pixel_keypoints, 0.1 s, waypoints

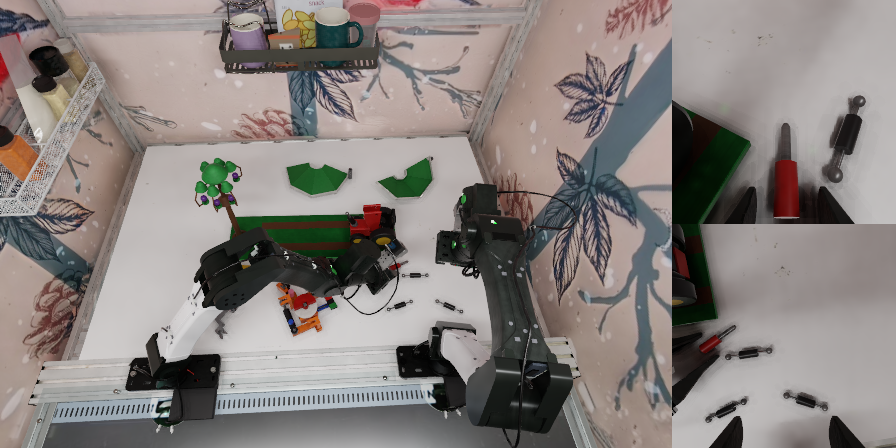R 266 71 831, 4 23 97, 99 12 -7, 53. L 149 119 979, 72 -1 69, 47 73 -49, 39. Camera 893, 0 -55 -83

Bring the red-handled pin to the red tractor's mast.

R632533500600544500630549501 L525574501557571510552561492
